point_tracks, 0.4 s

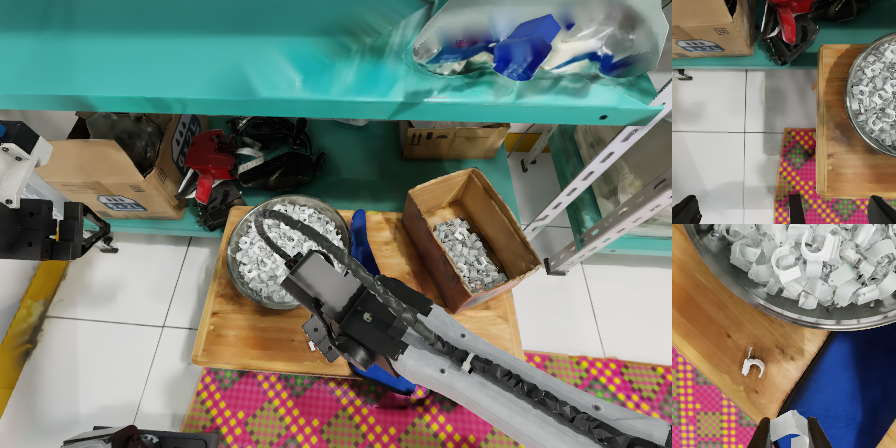R -7 156 570, -20 25 95, 75 -59 31, 22. L -347 5 451, 7 1 100, 100 4 -7, 93. Camera 686, -3 -46 -89
0: (349.1, 320.6, 0.456)
1: (321.9, 328.5, 0.563)
2: (341.1, 311.3, 0.576)
10: (-39.3, 228.1, 0.332)
11: (108.5, 229.4, 0.447)
12: (25.6, 225.9, 0.455)

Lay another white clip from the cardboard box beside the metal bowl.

0: (313.3, 335.1, 0.464)
1: (293.3, 335.7, 0.572)
2: (306.0, 324.1, 0.581)
10: (-39.3, 228.2, 0.331)
11: (108.5, 229.5, 0.447)
12: (25.6, 225.9, 0.455)
